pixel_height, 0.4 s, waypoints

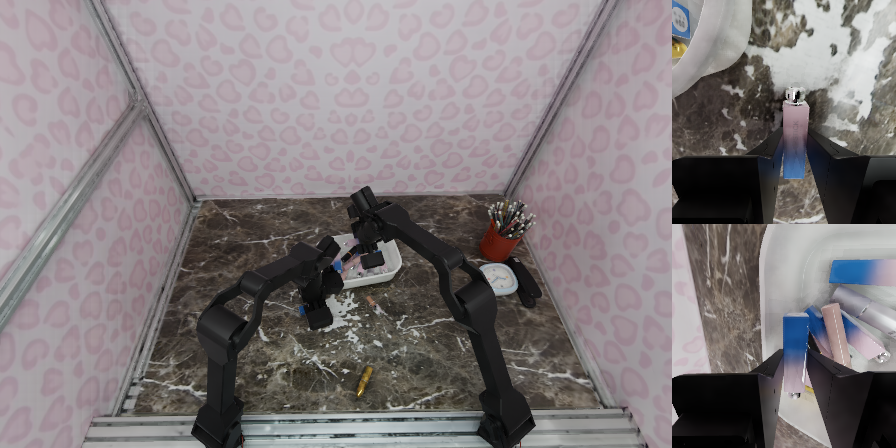R 62 803 600, -24 89 40, 24 45 -86, 16. L -69 863 417, -1 100 0, 33 1 -95, 16. Camera 884, 0 77 64, 100 0 0

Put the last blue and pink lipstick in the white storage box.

R358242074500500500514 L312303040500500500484
